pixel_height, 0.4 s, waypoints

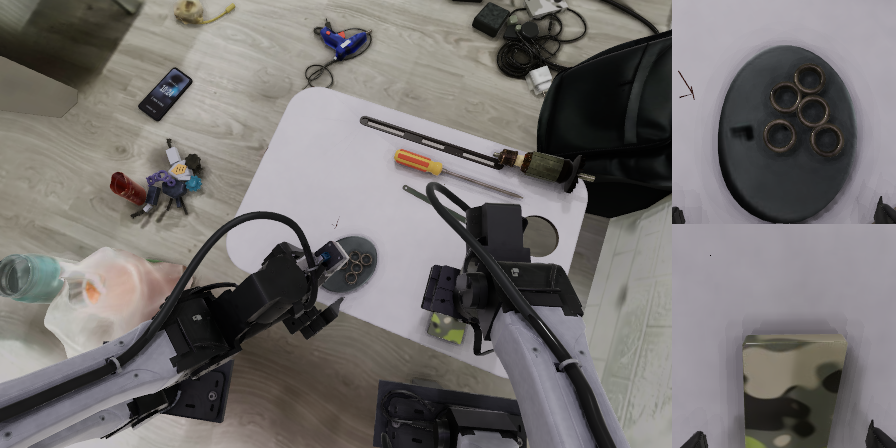R 150 621 31, 2 100 2, 96 -1 -29, 73. L -68 627 67, 48 80 36, 59 1 -81, 91. Camera 667, -6 97 24, 100 6 0

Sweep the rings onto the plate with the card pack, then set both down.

R465289085507500499501 L316277084504500494501
